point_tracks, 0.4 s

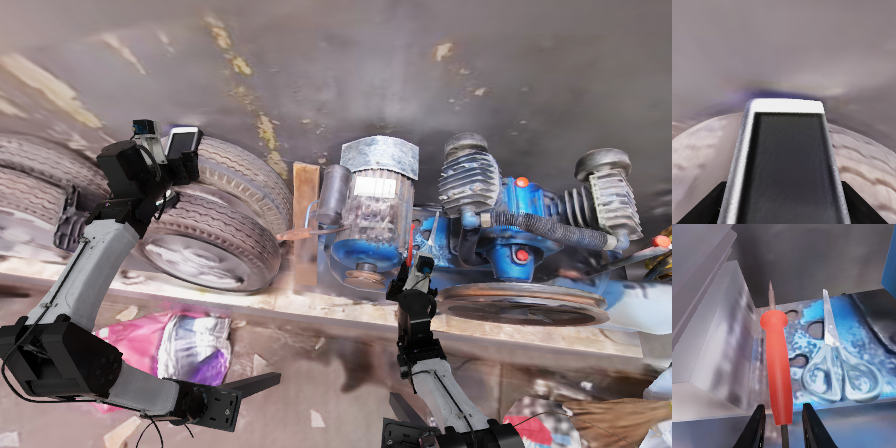R 181 103 753, 14 -67 73, 98 20 -1, 28. L -380 -165 743, -1 -61 79, 100 -6 -4, 77. Camera 1580, -7 -38 -92
0: (411.7, 308.4, 0.665)
1: (400.3, 263.9, 0.753)
2: (419.7, 267.9, 0.752)
10: (156.0, 180.6, 0.648)
11: (198.4, 154.6, 0.741)
12: (159.2, 157.2, 0.745)

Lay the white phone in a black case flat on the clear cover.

0: (403.9, 332.3, 0.648)
1: (403.8, 282.0, 0.728)
2: (422.7, 289.9, 0.725)
10: (143.5, 177.0, 0.607)
11: (184.7, 151.1, 0.701)
12: (154.8, 153.1, 0.704)
